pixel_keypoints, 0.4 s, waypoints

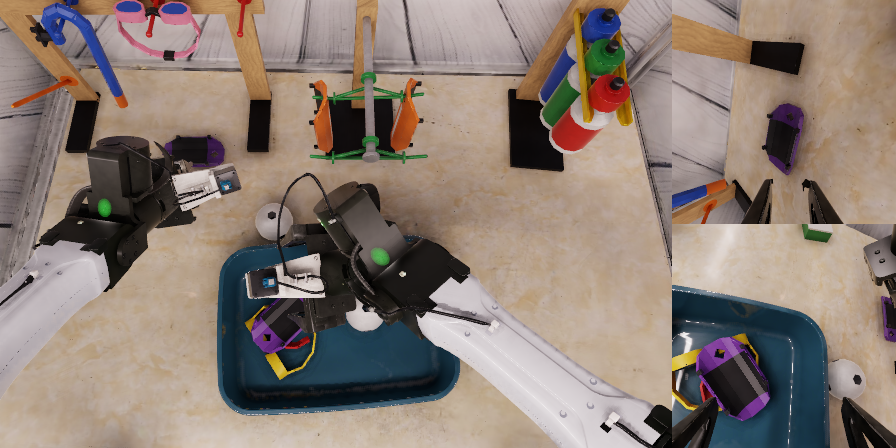R -62 79 631, -68 18 71, -15 -98 12, 93. L -237 -80 721, 14 -43 89, 20 90 39, 28. Camera 754, 0 -34 -94

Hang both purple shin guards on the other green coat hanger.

R487568456464658481432541484 L313457544343447543338401543
